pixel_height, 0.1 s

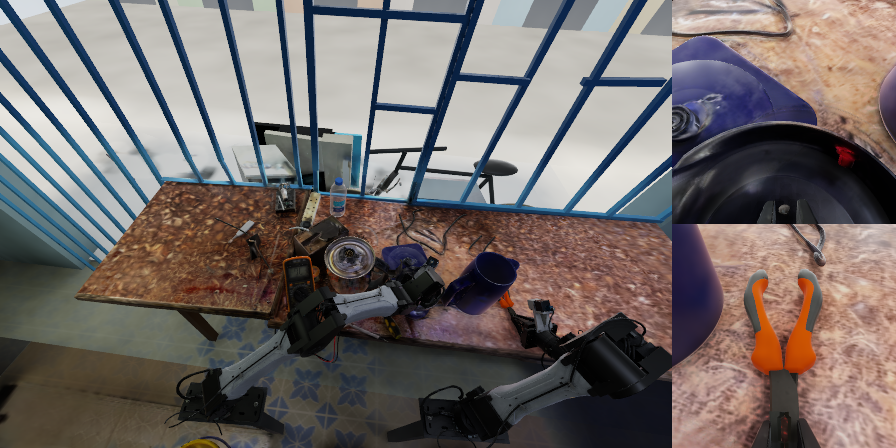R 602 847 330, -17 55 82, 98 2 18, 15. L 303 809 434, 47 63 62, 79 1 -61, 14. Camera 858, 2 76 65, 100 -2 0

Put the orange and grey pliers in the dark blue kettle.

R517318013503499499495 L421284047500500500499
